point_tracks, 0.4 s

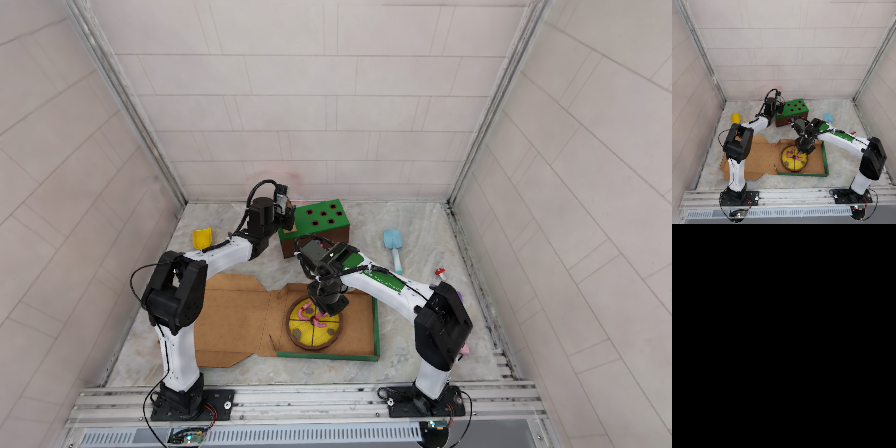R -38 241 794, -20 69 69, -64 -63 44, 11. L -159 -60 979, 32 -48 82, -93 -31 19, 30. Camera 893, 1 -64 -77
0: (330.6, 286.8, 0.711)
1: (325.9, 314.3, 0.787)
2: (319.0, 305.7, 0.801)
10: (272.2, 223.3, 0.881)
11: (283.4, 204.6, 0.984)
12: (296.3, 208.8, 0.974)

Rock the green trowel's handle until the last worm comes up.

0: (331.5, 294.7, 0.753)
1: (326.1, 321.9, 0.824)
2: (321.1, 314.6, 0.838)
10: (272.2, 223.2, 0.881)
11: (283.3, 204.5, 0.984)
12: (296.4, 208.8, 0.974)
